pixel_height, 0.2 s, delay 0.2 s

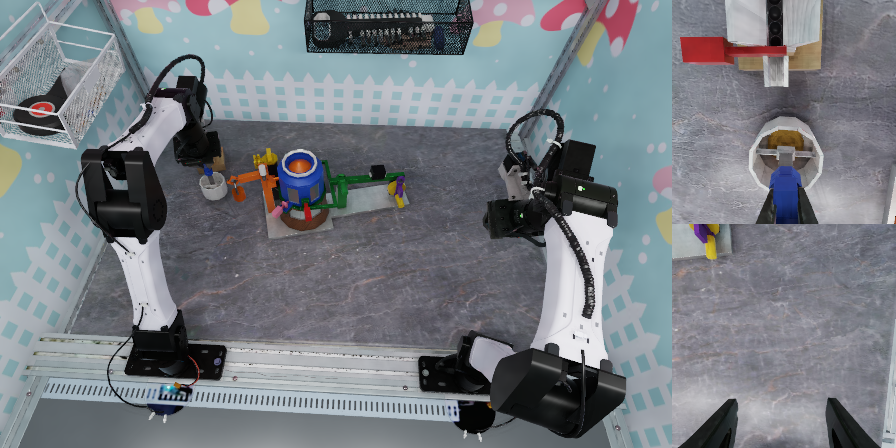R 325 615 420, -5 87 49, 100 0 9, 54. L -322 731 668, -7 97 24, 97 1 23, 12. Camera 845, 1 83 56, 100 -1 0

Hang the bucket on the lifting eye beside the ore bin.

R501221230500500500501 L202158128506496503488
